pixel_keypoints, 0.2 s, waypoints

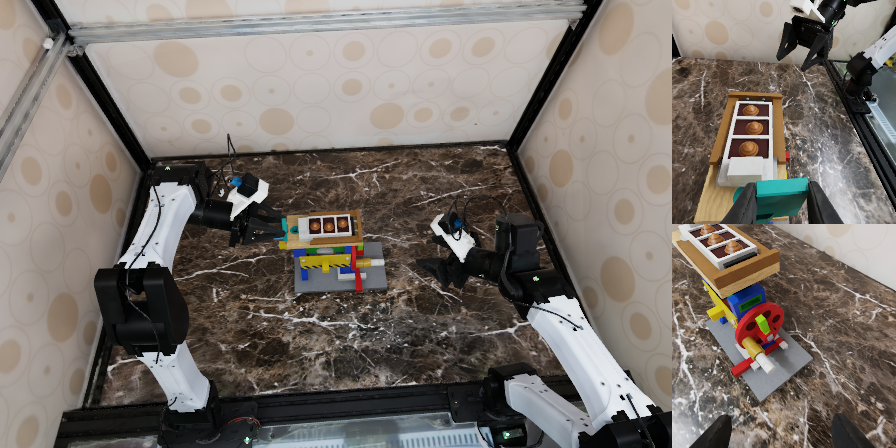R 197 57 828, -69 -15 71, 60 -67 43, 61. L -115 3 791, 95 18 25, 1 78 -62, 33. Camera 927, 0 -54 -84

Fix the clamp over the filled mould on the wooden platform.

R647560499583562498604519501 L387479520447499528447486501
